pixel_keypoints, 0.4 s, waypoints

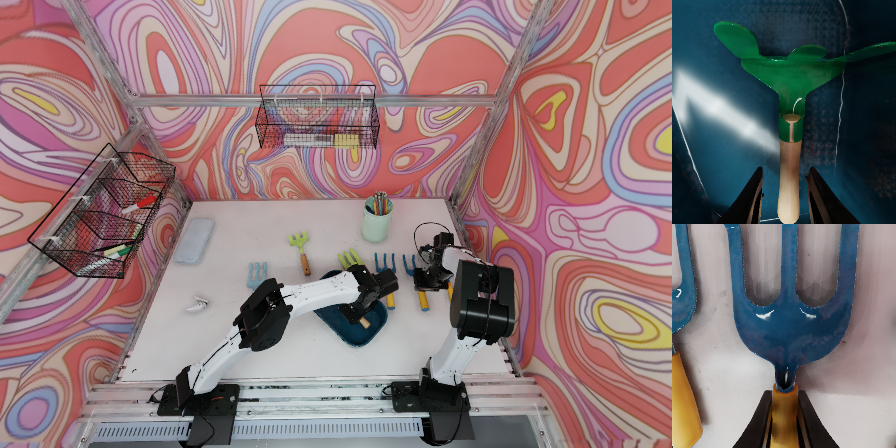R 284 212 961, -14 52 84, 99 8 11, 20. L 62 278 896, -3 52 86, 78 -52 35, 37. Camera 899, 0 -64 -77

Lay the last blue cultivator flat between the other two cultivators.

R599575500575594499591595501 L523615515526623512513641513
